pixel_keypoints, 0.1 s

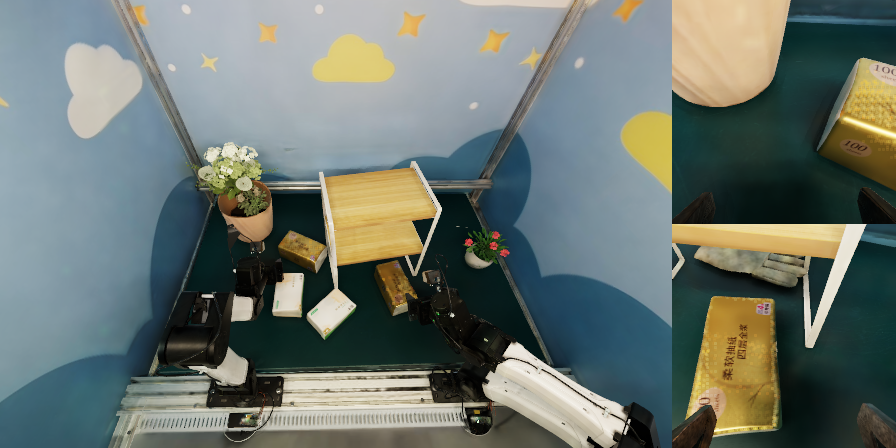R 260 207 808, -14 -29 95, 97 -21 9, 91. L -244 133 946, 0 -38 93, 100 -2 -1, 92. Camera 875, 2 -63 -78

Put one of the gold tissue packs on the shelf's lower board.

R604657453564622457601606457 L421586500
